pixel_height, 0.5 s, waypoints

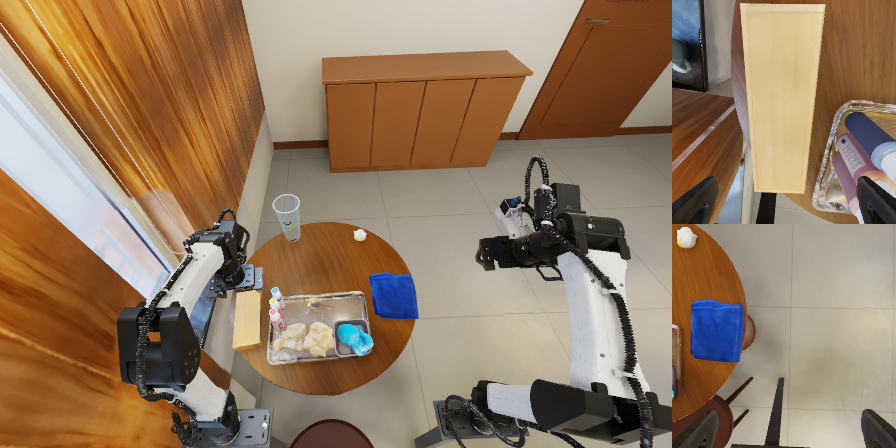R 365 560 384, -4 89 46, 100 1 6, 94. L -290 743 403, -3 100 6, 98 2 18, 93. Camera 871, -2 75 66, 100 3 0

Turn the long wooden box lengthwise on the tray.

R500257311500500500501 L246301055493502496501
